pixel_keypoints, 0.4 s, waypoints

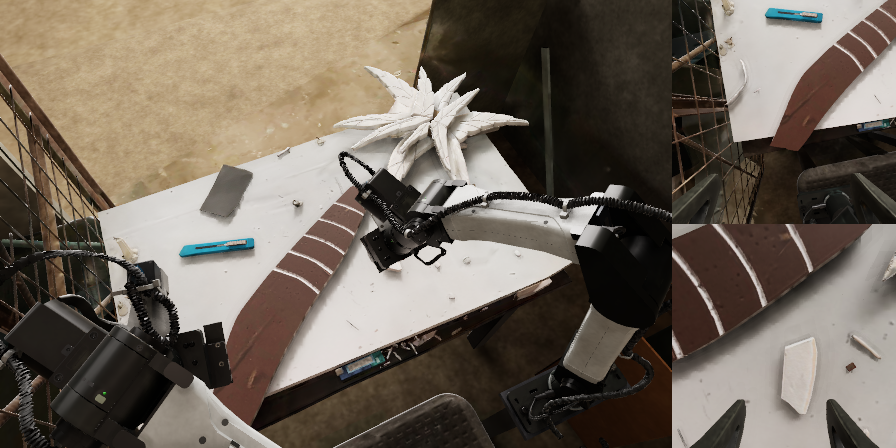R 92 46 911, -17 25 95, 85 -45 27, 58. L -193 161 592, -9 10 99, 97 -20 11, 93. Camera 873, 0 -50 -87

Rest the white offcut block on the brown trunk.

R574511501537544504575517501 L312729500390682500291716499
